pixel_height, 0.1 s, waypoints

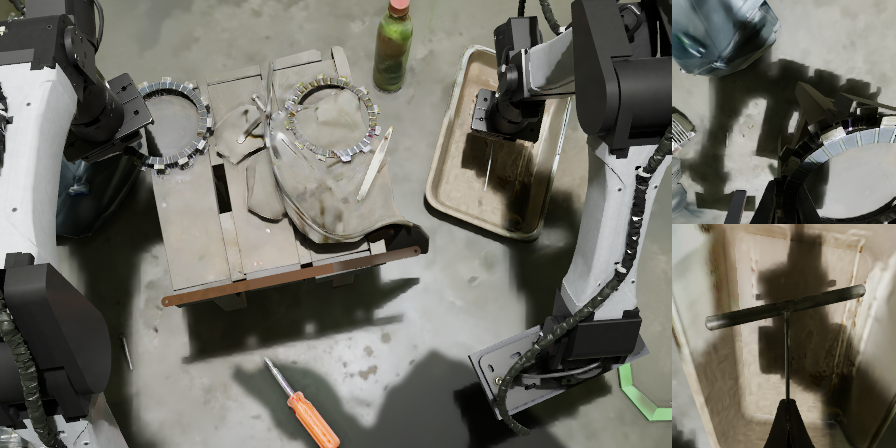R 261 951 414, 4 99 13, 97 -1 -23, 2. L -259 714 298, -2 100 9, 88 -3 48, 16. Camera 1054, 0 97 26, 100 0 0

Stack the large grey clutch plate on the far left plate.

R491133072506506500498 L123141340500499499484
